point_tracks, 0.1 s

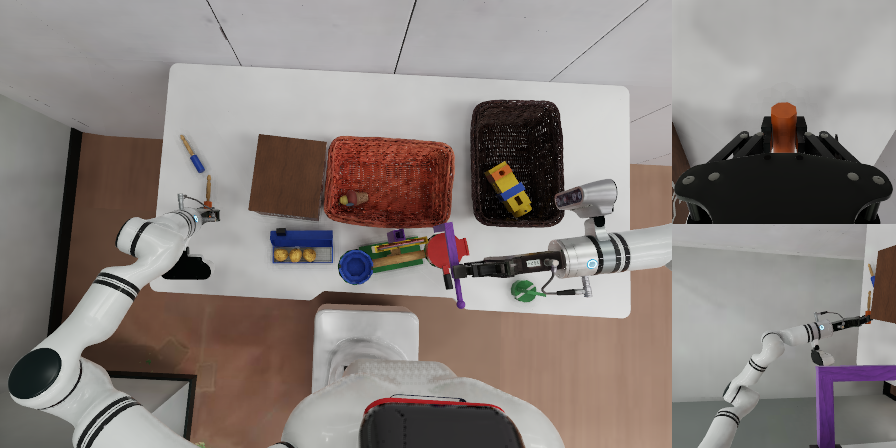R 188 71 569, -98 14 12, 12 5 99, 12. L -309 -30 902, -5 -17 98, -100 -2 -6, 17. Camera 955, -1 -8 -100
0: (544.5, 261.0, 0.555)
1: (463.2, 271.8, 0.553)
2: (458.9, 270.1, 0.585)
10: (190.2, 219.8, 0.784)
11: (198.7, 211.4, 0.901)
12: (214.6, 211.8, 0.903)

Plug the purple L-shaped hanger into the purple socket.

0: (521.4, 258.8, 0.578)
1: (444.5, 271.7, 0.574)
2: (441.6, 270.9, 0.594)
10: (190.0, 219.8, 0.784)
11: (202.3, 211.5, 0.901)
12: (210.8, 211.7, 0.902)
